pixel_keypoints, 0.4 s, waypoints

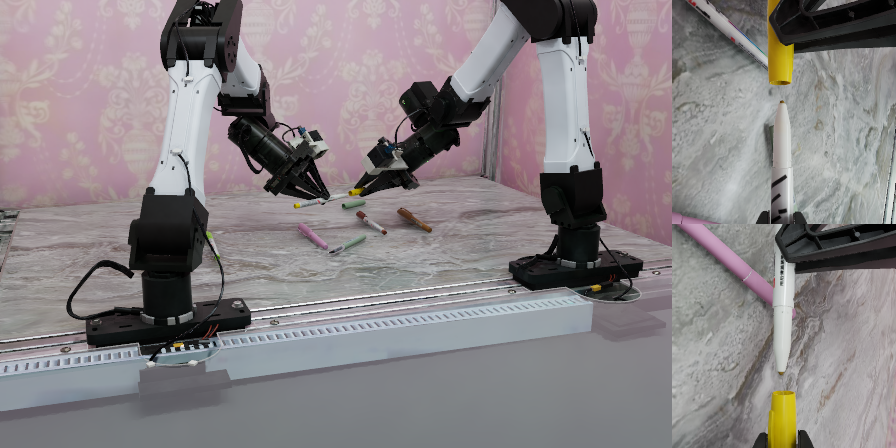R 51 -66 1373, -79 56 23, -51 -82 26, 12. L -26 -50 1313, 76 64 13, 53 -49 -69, 9. Camera 376, 0 -96 -26

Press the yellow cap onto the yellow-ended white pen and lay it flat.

R576393494526457495520443493 L434392500488453502482461498
